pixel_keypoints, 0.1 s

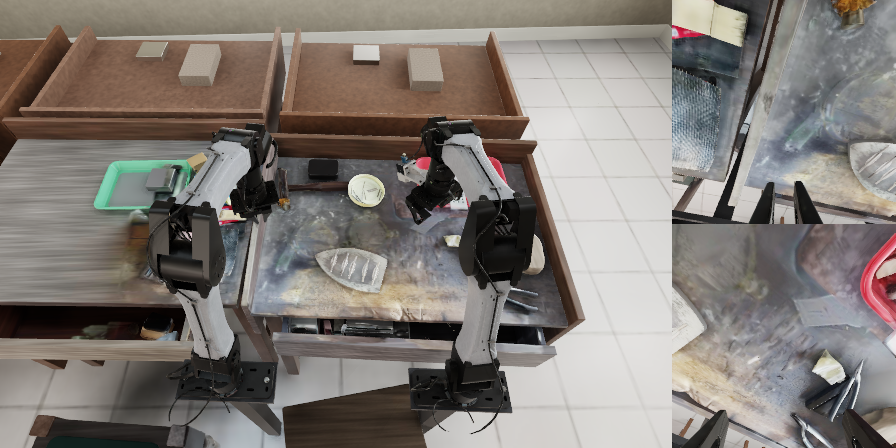R 226 -30 957, 1 57 82, 79 -51 34, 78. L -180 -13 945, 1 56 83, 96 -24 16, 15. Camera 917, 0 -56 -83

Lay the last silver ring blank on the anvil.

done
